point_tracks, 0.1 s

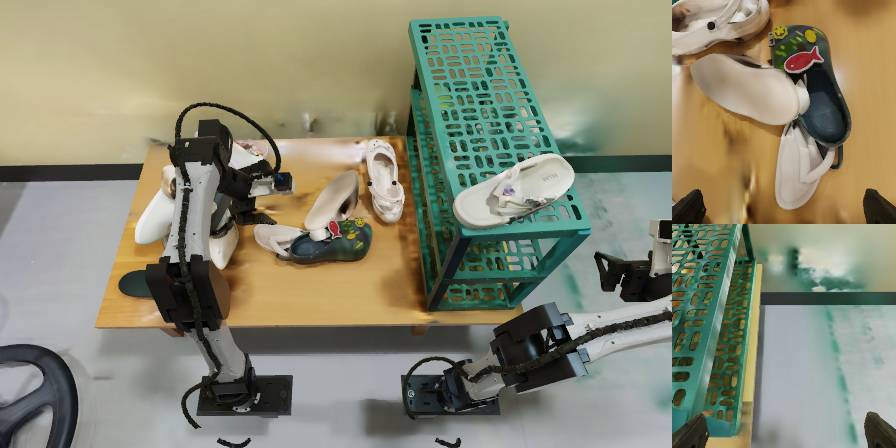R 527 61 731, 2 -45 89, 100 -2 -3, 93. L -141 -50 901, 56 27 78, -4 95 -30, 93. Camera 981, -2 -50 -87
0: (675.2, 298.4, 0.624)
1: (594.9, 258.0, 0.732)
2: (658.7, 256.8, 0.729)
10: (231.9, 183.0, 0.807)
11: (270.8, 225.8, 0.884)
12: (275.1, 178.6, 0.918)

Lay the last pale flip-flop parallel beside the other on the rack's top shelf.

10: (233.1, 186.7, 0.884)
11: (256.0, 234.0, 0.956)
12: (269.7, 193.1, 1.002)
